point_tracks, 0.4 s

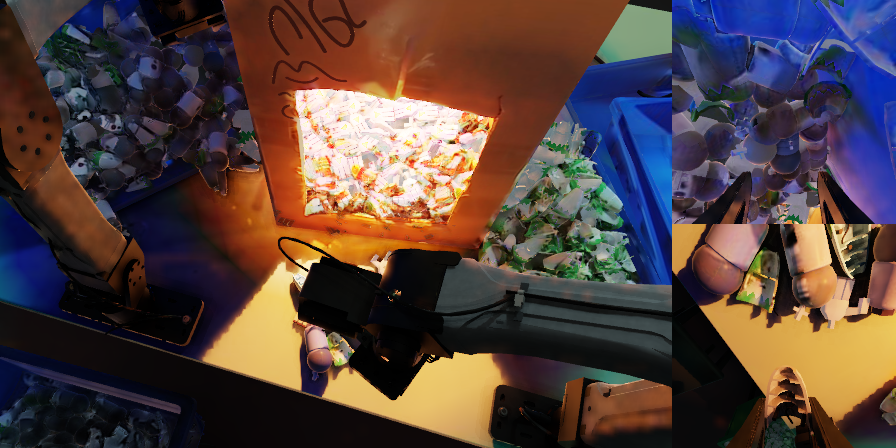R 72 171 621, 4 45 89, 63 -71 32, 30. L -207 -291 741, -1 4 100, 93 -36 3, 48. Camera 717, 0 -43 -90
0: (400.7, 336.8, 0.514)
1: (381.6, 376.3, 0.613)
2: (405.3, 344.5, 0.629)
10: (172.4, -11.3, 0.621)
11: (219.0, 21.8, 0.742)
12: (176.7, 37.7, 0.740)

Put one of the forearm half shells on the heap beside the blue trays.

0: (400.9, 335.0, 0.507)
1: (380.2, 372.6, 0.608)
2: (402.0, 344.1, 0.622)
10: (172.1, -13.4, 0.619)
11: (219.1, 19.6, 0.740)
12: (176.5, 35.6, 0.738)
